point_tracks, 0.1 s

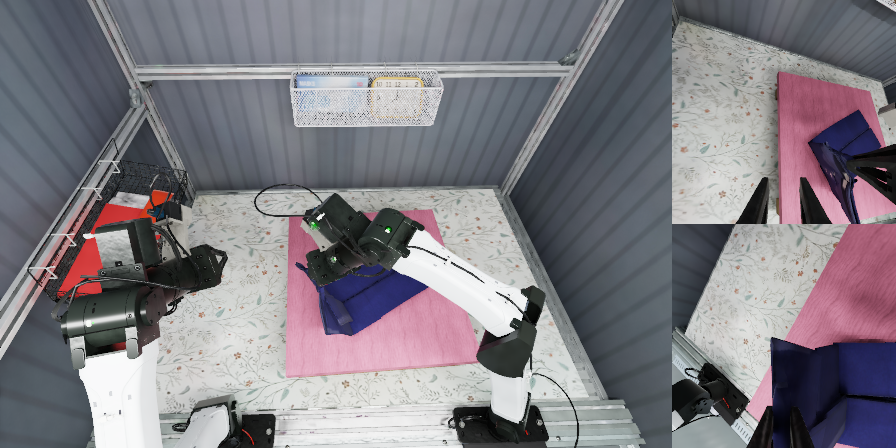R -45 102 702, -51 37 78, 77 -22 60, 11. L -219 62 604, 22 -18 96, 93 -26 -27, 22. Camera 882, 0 -63 -78
0: (344.9, 255.8, 0.608)
1: (308.9, 274.7, 0.692)
2: (320.9, 270.2, 0.711)
10: (169.3, 281.0, 0.489)
11: (225.4, 255.4, 0.598)
12: (206.2, 260.9, 0.609)

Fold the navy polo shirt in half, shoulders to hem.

0: (381.2, 229.1, 0.563)
1: (331.2, 244.6, 0.641)
2: (338.4, 242.9, 0.655)
10: (169.4, 281.1, 0.489)
11: (225.6, 255.4, 0.598)
12: (206.1, 260.9, 0.609)
